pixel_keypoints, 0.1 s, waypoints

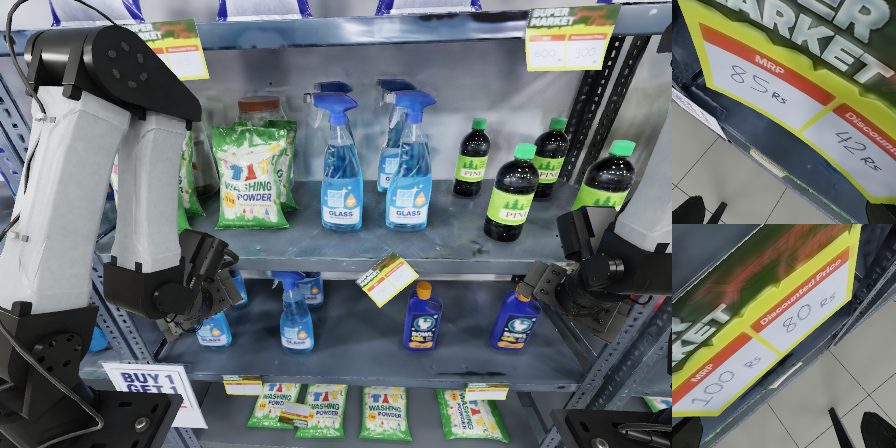R 402 146 554, 32 40 86, 74 46 -49, 92. L -260 160 610, -22 28 93, 83 -46 33, 92. Camera 356, -3 -86 -51

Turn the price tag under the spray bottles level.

R740600495683595496751647500 L358617496397599497343645497
